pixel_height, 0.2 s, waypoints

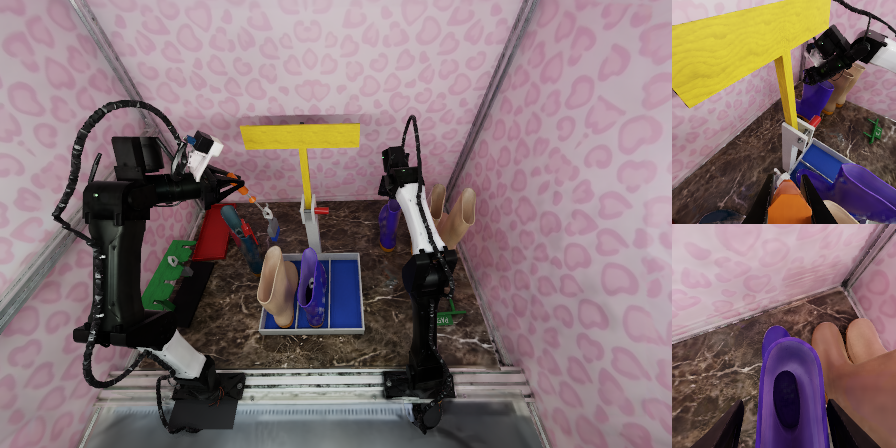R 199 638 661, 22 76 61, 94 0 -34, 66. L -243 407 462, 74 39 55, 60 -1 -80, 20. Camera 889, -2 78 63, 100 2 0

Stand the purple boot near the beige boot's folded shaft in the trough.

R397192250499500500496 L237182482500500500480
